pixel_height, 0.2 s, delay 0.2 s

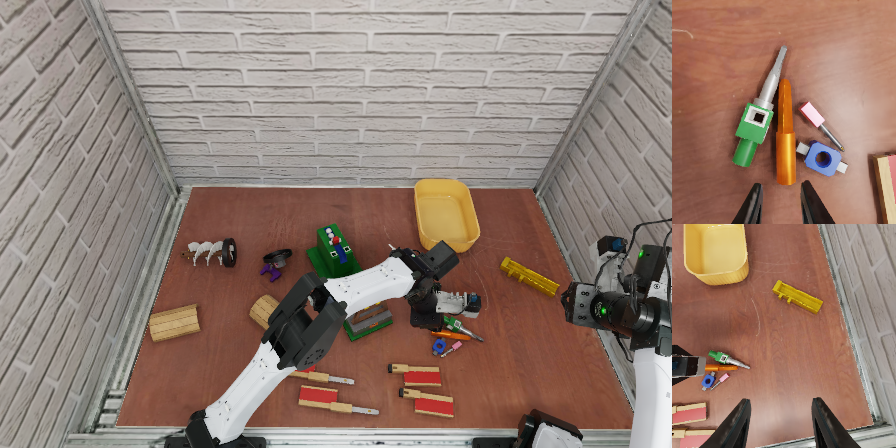R 437 621 334, 11 79 60, 98 0 -17, 47. L 238 852 401, 43 90 -9, -18 -1 -98, 26. Camera 901, 0 77 63, 100 0 0

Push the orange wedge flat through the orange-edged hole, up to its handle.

R580301280500500500499 L434326036499499503499
